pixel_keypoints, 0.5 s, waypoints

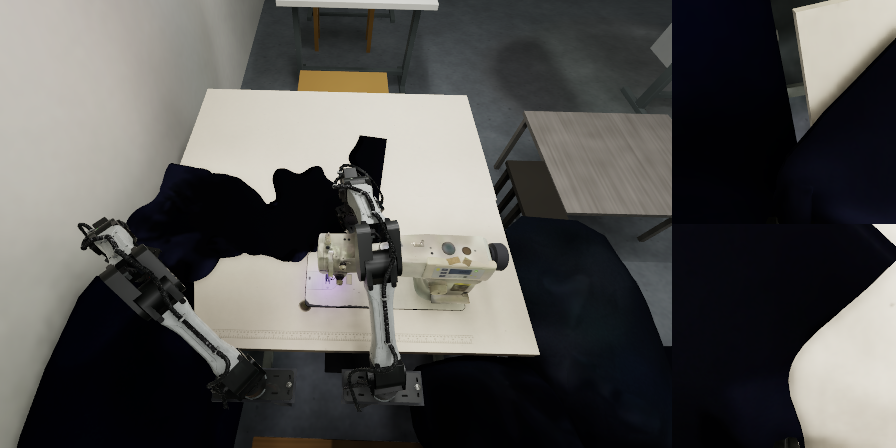R 44 21 1087, -5 49 87, 45 79 -42, 0. L -549 156 994, 0 53 85, 20 -83 52, 9. Camera 953, 2 -52 -85

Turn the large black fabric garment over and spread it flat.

R518478488511496499520521478 L301550500323571497320580502
